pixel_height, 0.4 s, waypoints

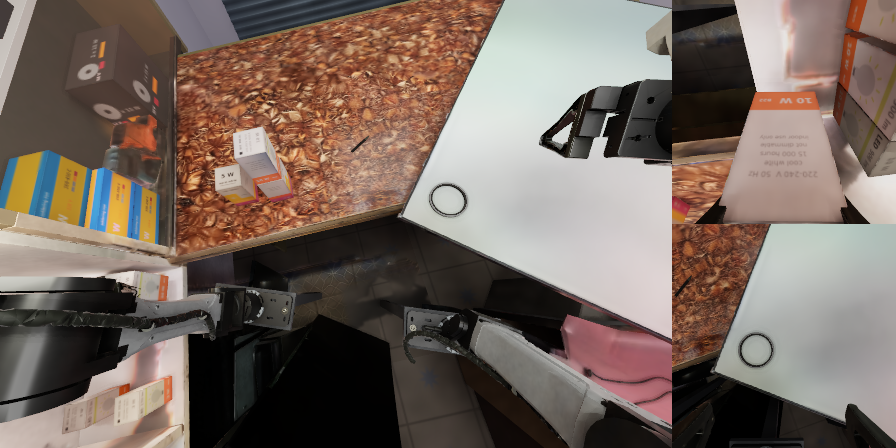R 301 253 178, 6 89 46, 99 0 -14, 93. L -513 476 -9, -10 97 22, -99 -7 -14, 55. Camera 567, -7 95 29, 100 7 0

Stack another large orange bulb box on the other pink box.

R591141315 L145288108492528508498
